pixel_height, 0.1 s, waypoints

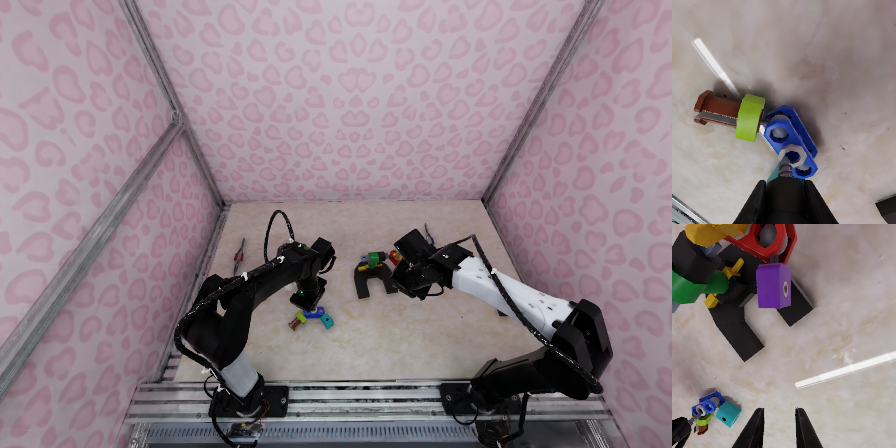R 174 731 396, -22 93 28, 81 34 -48, 20. L -84 798 371, 1 100 -3, 46 2 89, 25. Camera 872, -1 75 66, 100 1 0

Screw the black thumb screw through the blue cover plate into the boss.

R399286141500501501499 L312304068502500499475
